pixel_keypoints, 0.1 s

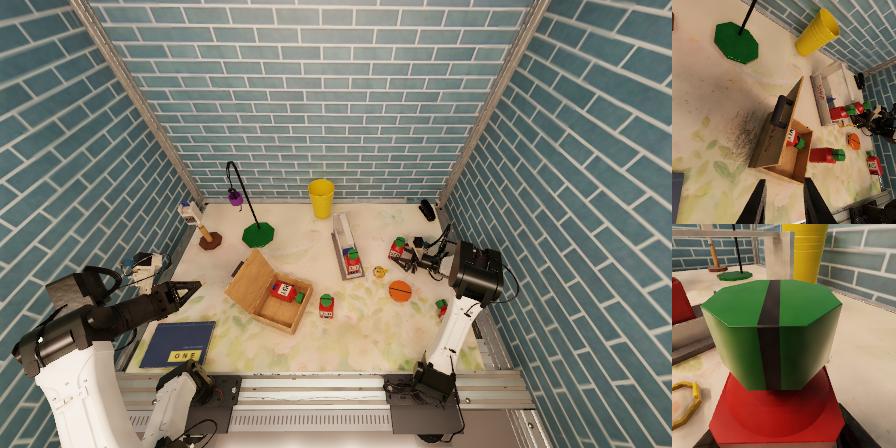R 243 111 914, -85 -28 44, 50 -65 57, 68. L -349 155 560, 41 -17 90, 82 -37 -45, 26. Camera 801, 1 -64 -77

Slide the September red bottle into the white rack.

R593558497557556492566529500 L299633500362592503354597497
